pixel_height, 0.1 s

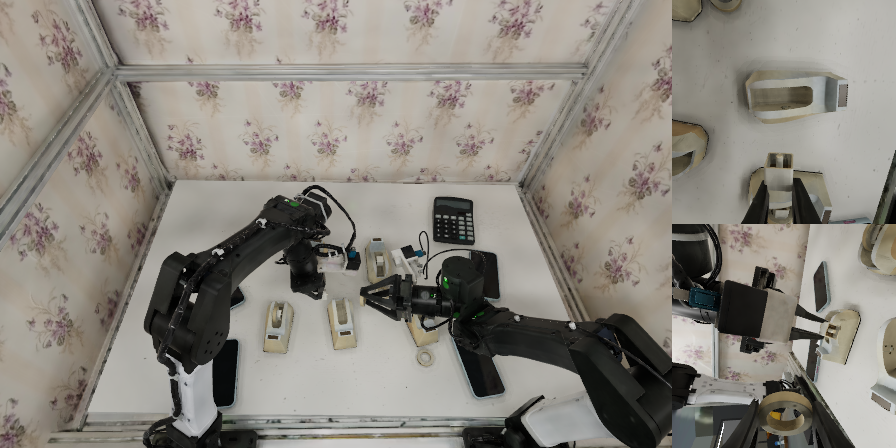R 71 690 382, -97 18 19, 20 97 12, 36. L -34 752 425, 24 97 -11, 9 -13 -99, 17. Camera 870, 1 77 64, 100 -1 0

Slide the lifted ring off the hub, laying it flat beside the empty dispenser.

R361323130499500453490 L308288078511468503486
